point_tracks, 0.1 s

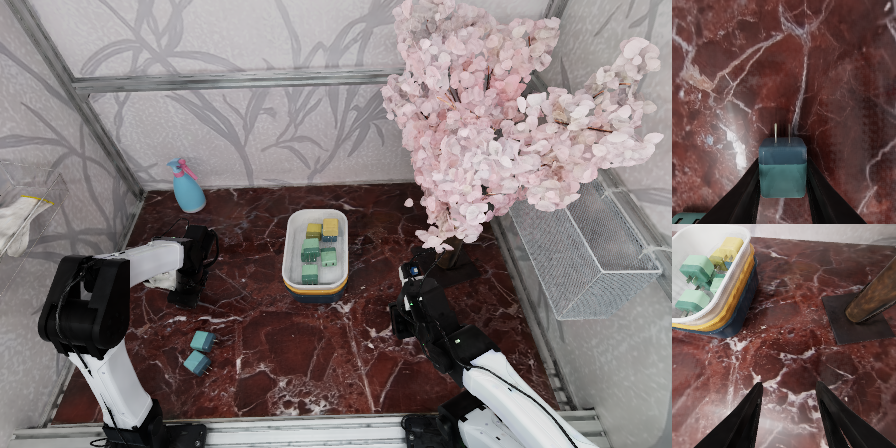R 156 182 806, -13 -10 99, 98 -18 11, 57. L -387 193 947, -34 55 76, 14 -77 62, 41. Camera 873, -2 -63 -78
0: (426.0, 325.7, 0.688)
1: (389.3, 309.2, 0.802)
2: (422.5, 302.1, 0.810)
10: (189.4, 278.2, 0.855)
11: (192.4, 287.6, 0.966)
12: (183.1, 308.7, 0.928)

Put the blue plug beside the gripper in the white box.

0: (426.0, 325.7, 0.688)
1: (389.4, 309.1, 0.802)
2: (422.4, 302.2, 0.810)
10: (188.8, 277.3, 0.852)
11: (188.8, 293.9, 0.950)
12: (185.8, 300.8, 0.938)
